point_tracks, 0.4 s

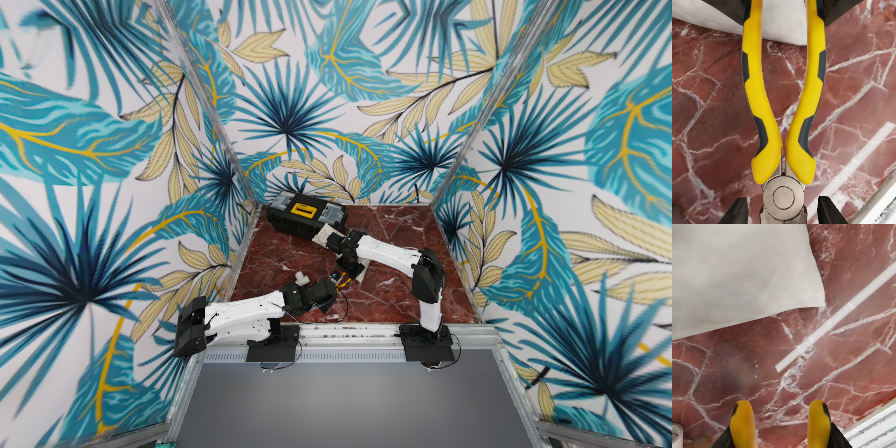R 59 215 817, 2 63 78, 71 54 -45, 48. L -24 284 765, 39 18 90, 73 53 -42, 39. Camera 891, 0 -62 -78
0: (350.7, 260.3, 0.723)
1: (343.9, 268.4, 0.832)
2: (355.4, 278.7, 0.802)
10: (315.7, 299.1, 0.657)
11: (335.4, 298.8, 0.753)
12: (325.0, 288.9, 0.777)

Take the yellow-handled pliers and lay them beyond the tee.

0: (350.7, 260.3, 0.723)
1: (347.6, 271.7, 0.822)
2: (351.3, 275.1, 0.812)
10: (315.7, 299.4, 0.660)
11: (331.8, 295.8, 0.764)
12: (328.3, 292.4, 0.772)
